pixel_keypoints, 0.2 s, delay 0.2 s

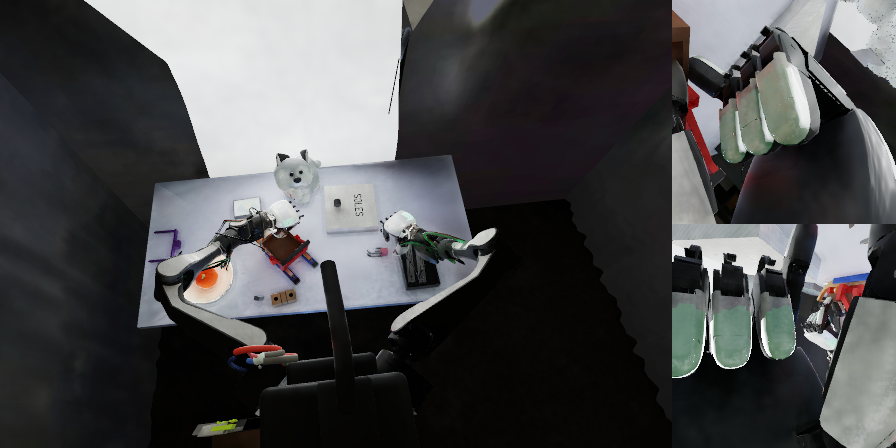R 196 76 1355, -50 63 60, 46 78 -43, 40, tips 29 99 70, 35 37 77, 15 70 -3, 30 67 -19, 44 66 -31. L -176 27 1382, 5 45 89, 73 -63 27, 2, tips 9 -87 82, 7 -58 85, 16 -80 19, 36 -79 13, 54 -79 7. Camera 1281, -1 -48 -88

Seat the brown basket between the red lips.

R577498500553523500561539503t500500500i500500500 L447489501457505504446518498t499490503i499507503
